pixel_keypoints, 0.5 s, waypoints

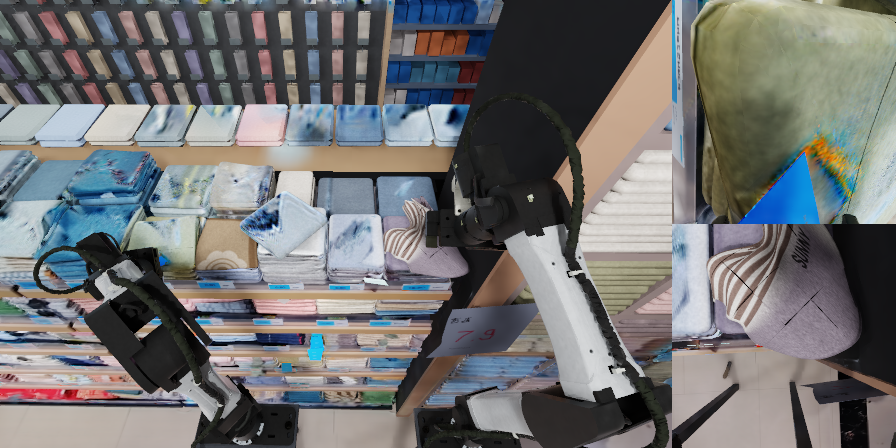R 228 23 654, 3 19 98, 100 3 -4, 93. L -448 101 846, -12 -6 99, -14 -99 -8, 49. Camera 1072, 0 -64 -77

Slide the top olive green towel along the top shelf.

L302586504323561505326576501
